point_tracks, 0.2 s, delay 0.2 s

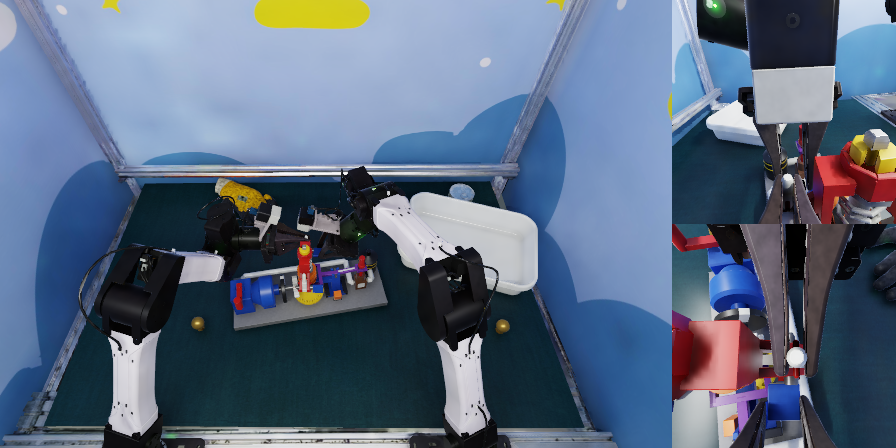R -31 62 910, -63 49 61, 2 -77 64, 23. L -75 36 888, 100 1 -2, -2 81 -58, 8. Camera 883, 0 -64 -77
0: (356.3, 225.4, 0.837)
1: (322.6, 257.4, 0.896)
2: (323.3, 242.7, 0.923)
10: (252.3, 238.7, 0.891)
11: (303.3, 244.4, 0.880)
12: (304.2, 234.4, 0.896)

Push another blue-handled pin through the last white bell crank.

0: (355.6, 225.3, 0.836)
1: (321.6, 259.9, 0.890)
2: (322.6, 239.8, 0.927)
10: (252.3, 238.4, 0.891)
11: (303.1, 246.9, 0.877)
12: (304.4, 231.5, 0.901)
